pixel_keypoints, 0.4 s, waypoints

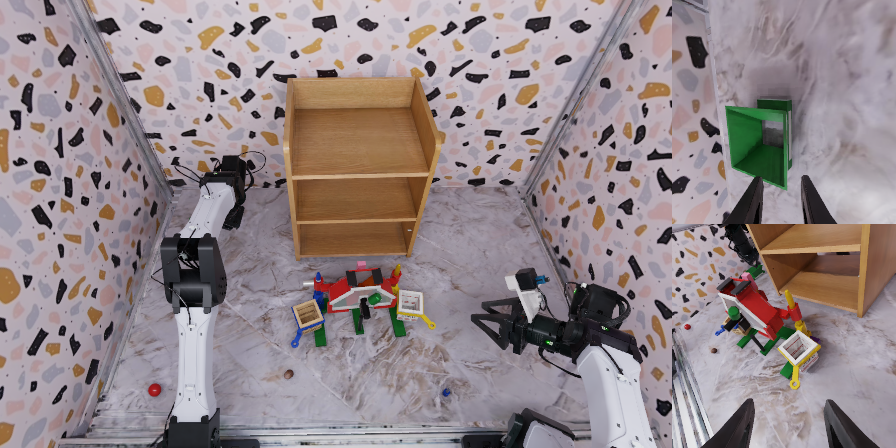R 295 178 764, -75 -16 64, 66 -29 70, 50. L -331 -4 1046, -49 33 81, 86 32 39, 26. Camera 883, 2 -64 -77

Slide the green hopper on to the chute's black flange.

R712663500638645497654620503 L389481532385507528372501532
